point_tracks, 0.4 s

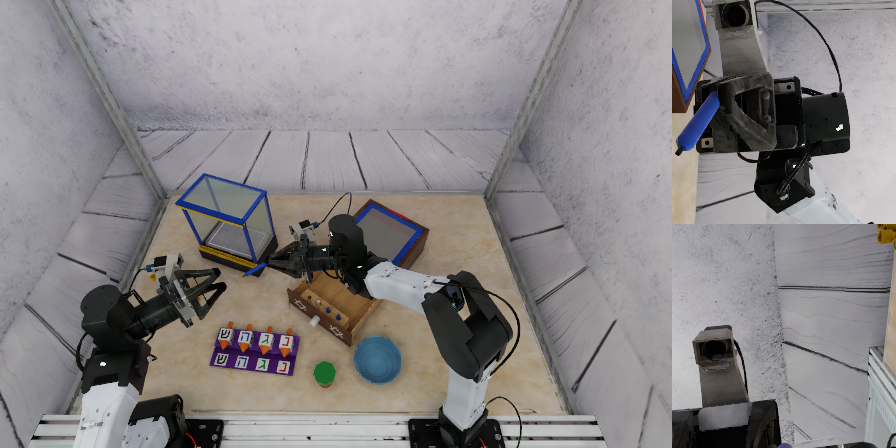R -145 83 775, -100 7 6, 10 70 71, 8. L -234 112 688, 81 -44 40, 2 -65 -76, 49. Camera 879, 0 -65 -76
0: (324.2, 257.8, 0.768)
1: (269.0, 257.5, 0.765)
2: (271.9, 265.4, 0.785)
10: (155.5, 313.7, 0.641)
11: (212.8, 271.3, 0.662)
12: (221.2, 289.9, 0.714)

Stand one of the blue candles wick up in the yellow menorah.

0: (326.3, 253.5, 0.744)
1: (269.0, 250.8, 0.733)
2: (270.4, 257.3, 0.750)
10: (155.5, 313.7, 0.641)
11: (212.8, 271.2, 0.662)
12: (221.3, 290.0, 0.715)
